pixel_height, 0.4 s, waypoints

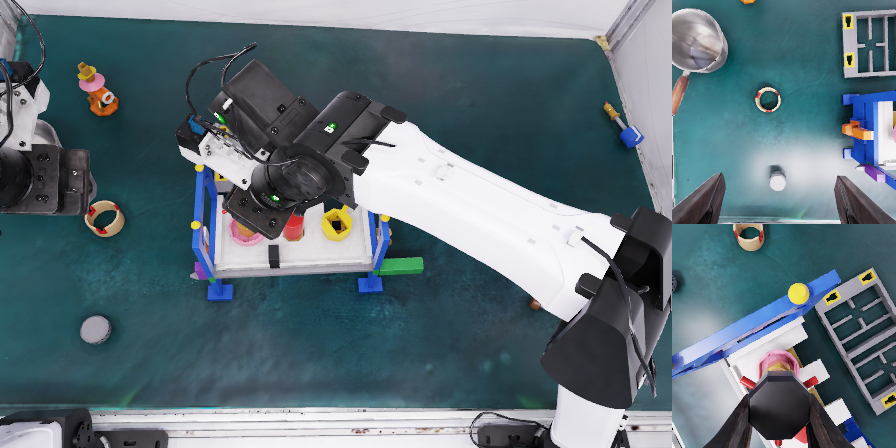R -83 551 299, -43 88 22, 45 0 89, 39. L -296 499 284, 0 91 40, 100 0 1, 75. Camera 724, 4 90 44, 100 -5 0

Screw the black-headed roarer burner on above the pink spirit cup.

R247204173499547502461 L051189225500500500501
